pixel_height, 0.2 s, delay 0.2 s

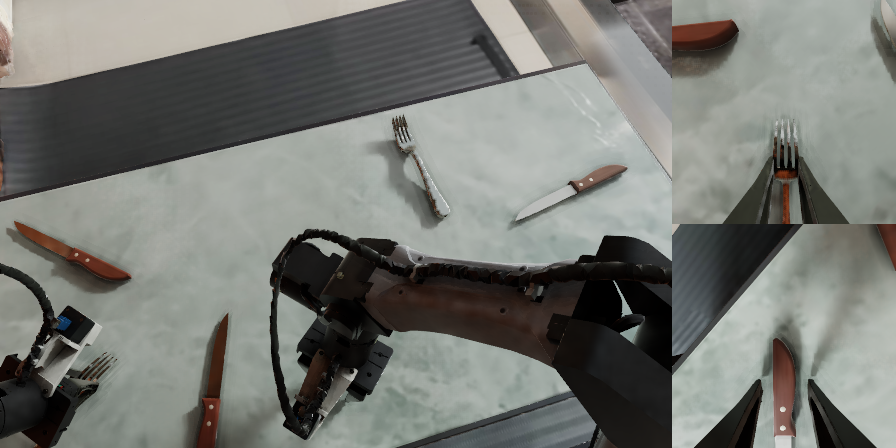R -3 684 113, -18 93 -31, -86 0 50, 48. L -327 679 112, 22 90 37, 86 0 -51, 25. Camera 701, 0 89 45, 100 0 0

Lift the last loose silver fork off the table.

R332377043500501500499 L082384022500500500475
